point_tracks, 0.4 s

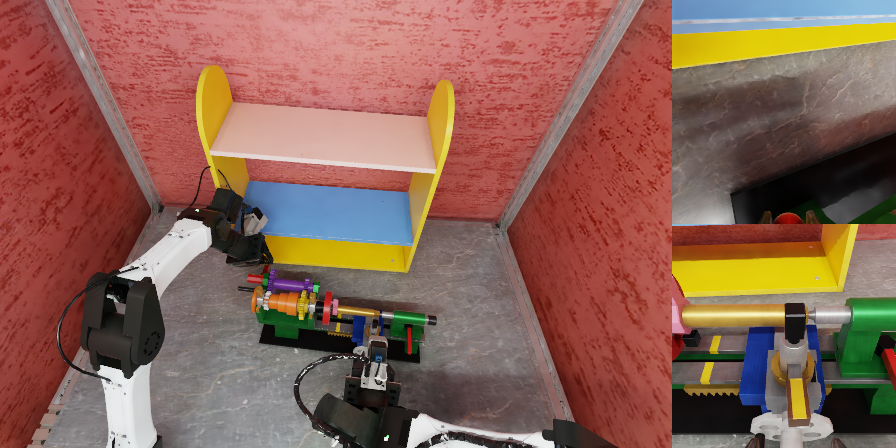R 75 280 734, 10 -44 89, 99 10 -6, 34. L -177 94 905, 50 41 76, 86 -17 -48, 16. Camera 882, 3 -66 -75
0: (371.1, 411.1, 0.626)
1: (359.0, 356.9, 0.735)
2: (384.9, 360.3, 0.732)
10: (233.4, 243.7, 0.814)
11: (272.8, 259.9, 0.897)
12: (261.9, 261.5, 0.914)

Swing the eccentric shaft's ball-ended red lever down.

0: (371.2, 411.1, 0.626)
1: (359.0, 356.9, 0.735)
2: (385.0, 360.2, 0.732)
10: (234.6, 249.8, 0.829)
11: (272.1, 268.6, 0.908)
12: (262.8, 269.8, 0.924)
